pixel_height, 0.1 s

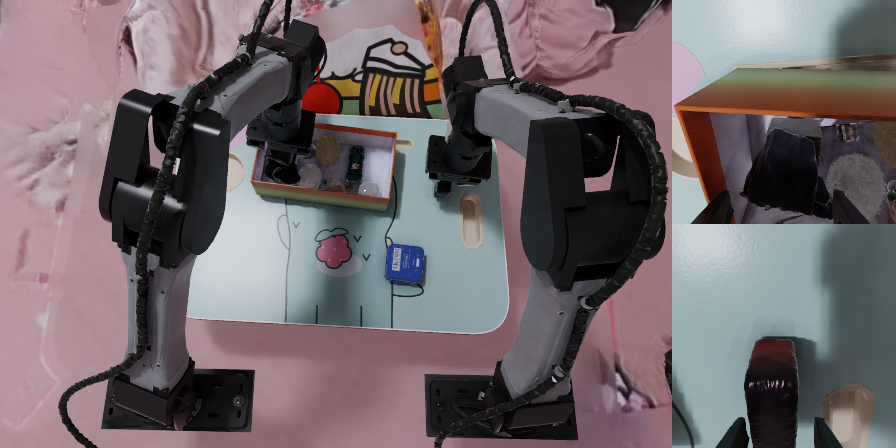R 194 775 308, 1 100 -3, 99 -1 -15, 39. L -97 747 353, -12 99 0, 98 12 -14, 59. Camera 819, 0 96 28, 100 0 0

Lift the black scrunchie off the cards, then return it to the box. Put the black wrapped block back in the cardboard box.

R445180031503500500499 L283151052501499500501
